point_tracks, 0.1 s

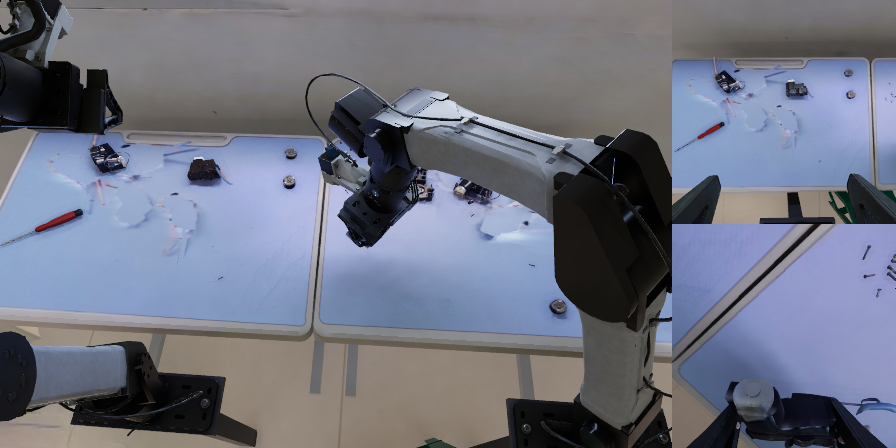R 56 6 739, -12 50 86, 67 -60 44, 62. L -304 -129 557, 8 1 100, 100 4 -8, 92. Camera 727, -4 -48 -88
0: (388.1, 183.4, 0.637)
1: (354.8, 243.9, 0.721)
2: (388.3, 212.4, 0.758)
10: (-3.8, 83.8, 0.438)
11: (123.3, 115.4, 0.553)
12: (32.9, 113.7, 0.562)

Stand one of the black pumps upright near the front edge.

0: (392.9, 199.8, 0.624)
1: (350.1, 254.6, 0.707)
2: (377.0, 222.7, 0.746)
10: (-3.9, 83.7, 0.438)
11: (123.3, 115.3, 0.552)
12: (32.9, 113.6, 0.562)
